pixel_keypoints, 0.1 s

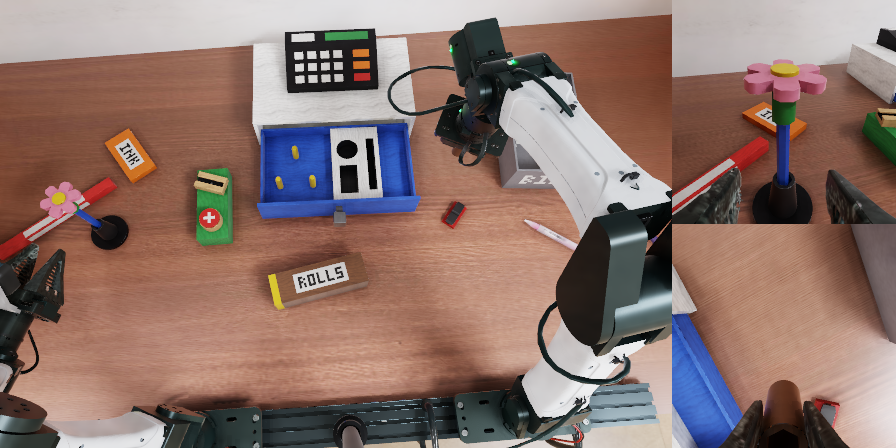R 212 -140 738, 10 6 99, 92 37 -11, 19. L -439 47 667, 21 -87 45, 98 19 -9, 38. Camera 786, 0 -32 -95

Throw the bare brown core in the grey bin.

R697341490670371490681379491 L167663500230553500192541501
